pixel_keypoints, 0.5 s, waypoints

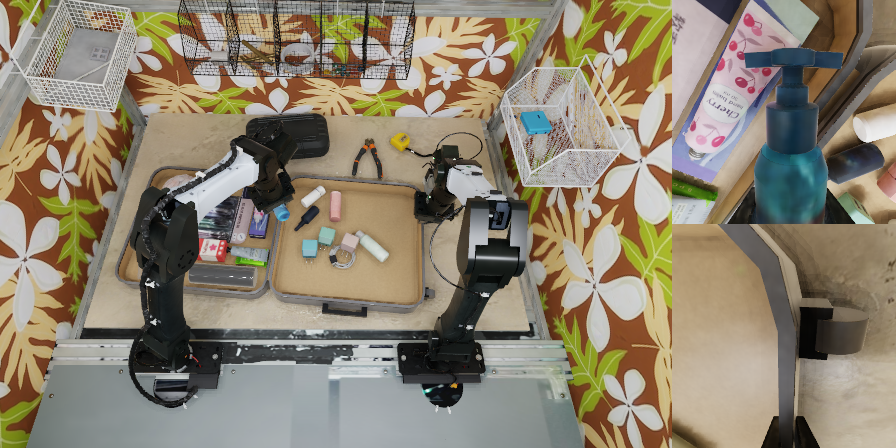R 234 -12 1041, -17 41 90, 98 16 11, 9. L -154 -49 1007, 4 36 93, 87 -48 14, 34. Camera 958, 2 -47 -88

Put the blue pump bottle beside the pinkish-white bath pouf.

R603463500581492500589495500 L359450487378478486370477494
